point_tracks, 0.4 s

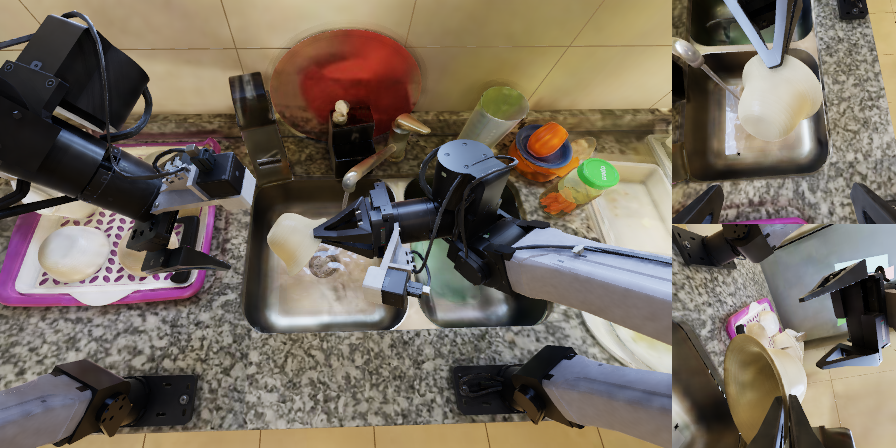R -16 13 398, -99 15 5, -14 -68 -72, 5. L -136 6 368, 58 38 72, -4 90 -44, 91. Camera 710, 1 -42 -91
0: (413.0, 220.4, 0.392)
1: (325.4, 239.9, 0.407)
2: (322.2, 227.8, 0.389)
10: (120.4, 183.1, 0.282)
11: (217.4, 272.2, 0.344)
12: (235.5, 191.3, 0.392)

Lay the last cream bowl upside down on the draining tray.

0: (400.5, 212.9, 0.380)
1: (311.1, 237.8, 0.388)
2: (308.1, 230.2, 0.371)
10: (117.3, 181.6, 0.277)
11: (216.9, 271.7, 0.340)
12: (235.3, 188.7, 0.387)
